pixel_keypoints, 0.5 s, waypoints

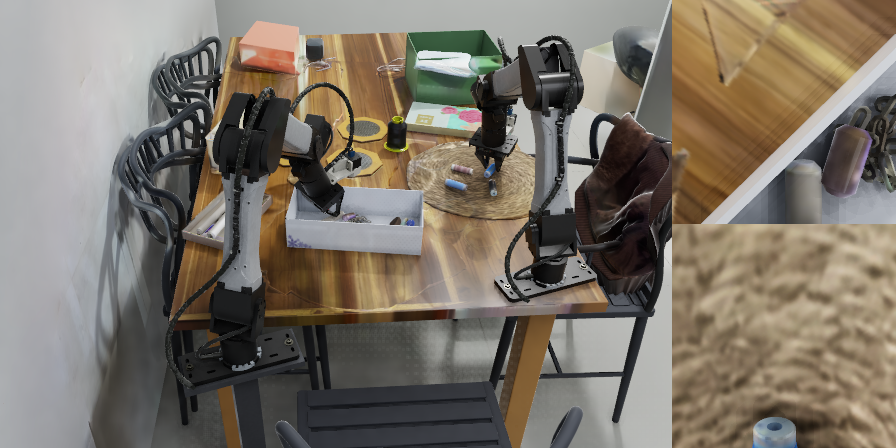R 390 -145 1616, 16 64 75, 84 31 -44, 29. L -12 -35 1451, 29 51 81, 64 52 -57, 33. Camera 873, -1 -80 -60

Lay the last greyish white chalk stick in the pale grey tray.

R656359500645408501666418499 L478443507499497508488485502
